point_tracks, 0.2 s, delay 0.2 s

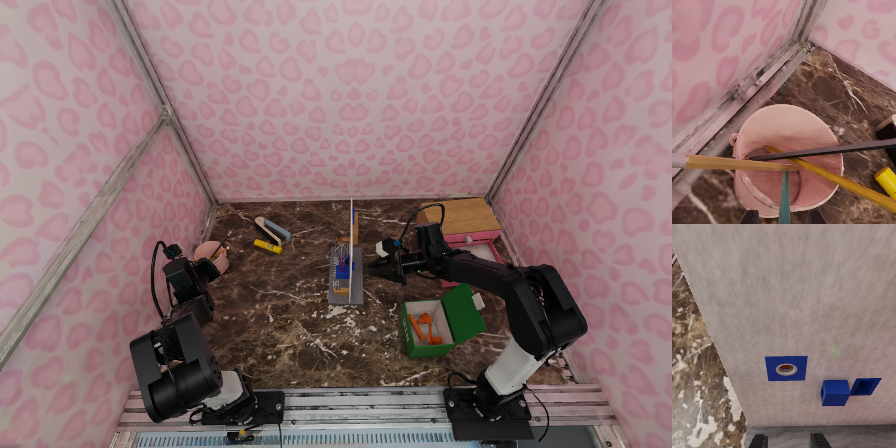R 106 131 834, -92 21 31, 5 -76 65, 22. L -407 118 874, -30 -36 88, 82 -57 5, 26. Camera 873, -2 -64 -77
0: (415.1, 262.2, 0.796)
1: (373.2, 275.8, 0.820)
2: (372.7, 263.2, 0.847)
10: (196.4, 284.8, 0.768)
11: (207.6, 258.9, 0.875)
12: (194.8, 267.6, 0.873)

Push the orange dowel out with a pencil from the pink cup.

0: (397.3, 263.8, 0.807)
1: (356.6, 277.4, 0.831)
2: (356.6, 265.1, 0.858)
10: (194.6, 282.5, 0.759)
11: (202.9, 260.0, 0.867)
12: (197.2, 263.9, 0.866)
